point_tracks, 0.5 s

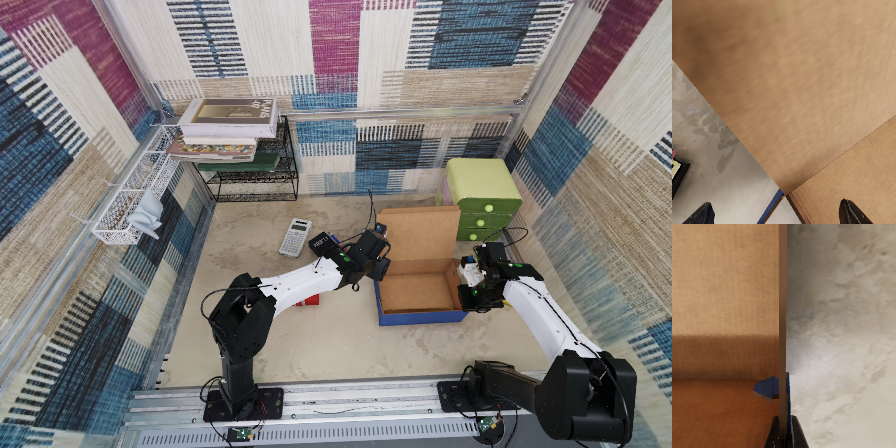R 377 230 818, 0 49 87, 100 -5 2, 5. L 113 107 869, 36 0 93, 86 38 -34, 69. Camera 883, -3 -63 -78
0: (486.8, 292.3, 0.714)
1: (463.4, 304.5, 0.818)
2: (472.0, 304.0, 0.818)
10: (362.1, 264.5, 0.758)
11: (386.5, 265.6, 0.855)
12: (360.2, 253.2, 0.884)

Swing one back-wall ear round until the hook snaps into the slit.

0: (486.8, 292.3, 0.714)
1: (464.3, 304.4, 0.818)
2: (471.2, 304.1, 0.818)
10: (361.3, 274.2, 0.795)
11: (383.1, 273.9, 0.895)
12: (357.4, 262.5, 0.922)
